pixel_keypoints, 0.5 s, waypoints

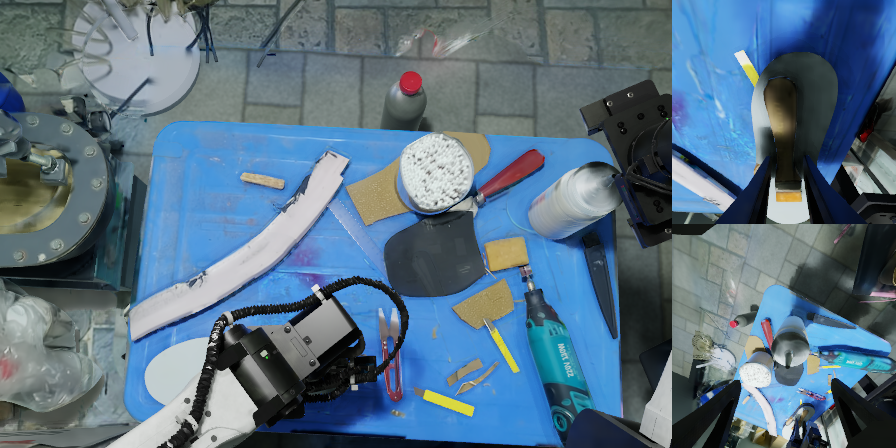R 287 -52 628, 4 6 100, 39 92 -7, 94. L -69 181 772, -1 20 98, 4 98 -20, 32. Camera 826, 0 -20 -98

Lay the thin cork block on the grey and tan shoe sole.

R840393500 L429645462438688467440617469
